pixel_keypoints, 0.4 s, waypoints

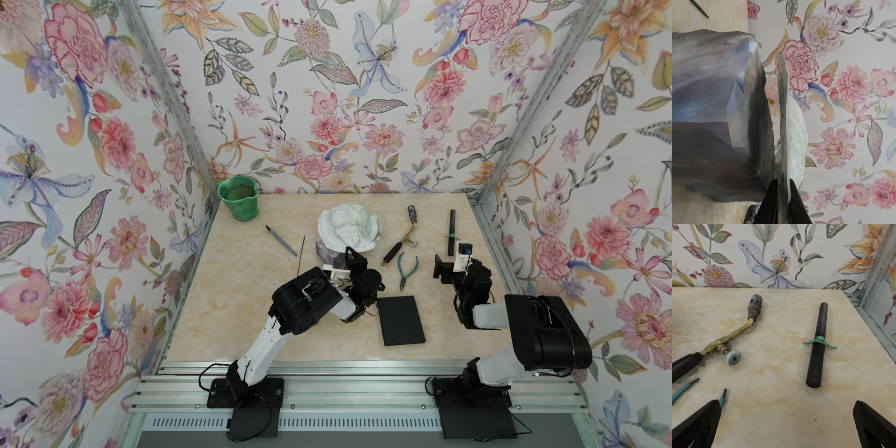R 385 114 938, 5 -55 84, 100 1 -5, 91. L 44 90 952, -27 -73 63, -1 -65 -76, 4. Camera 901, 0 -64 -77

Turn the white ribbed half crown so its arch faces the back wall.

R626590500 L524585507512538510512542502
